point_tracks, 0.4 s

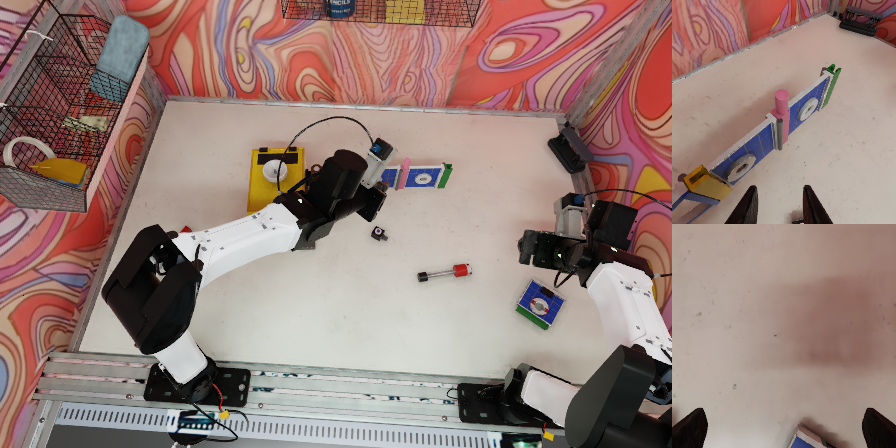R 430 49 835, 5 -8 100, 99 16 -4, 91. L 89 -83 814, 59 -32 74, 73 60 -33, 29. Camera 853, 0 -48 -88
0: (575.0, 257.0, 0.716)
1: (516.7, 243.6, 0.837)
2: (570.5, 252.1, 0.833)
10: (345.9, 199.0, 0.725)
11: (389.3, 189.7, 0.806)
12: (370.7, 176.1, 0.822)

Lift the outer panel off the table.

0: (579.1, 271.9, 0.705)
1: (525.6, 262.3, 0.833)
2: (579.1, 287.1, 0.812)
10: (345.8, 199.2, 0.726)
11: (389.2, 189.9, 0.807)
12: (370.6, 176.3, 0.823)
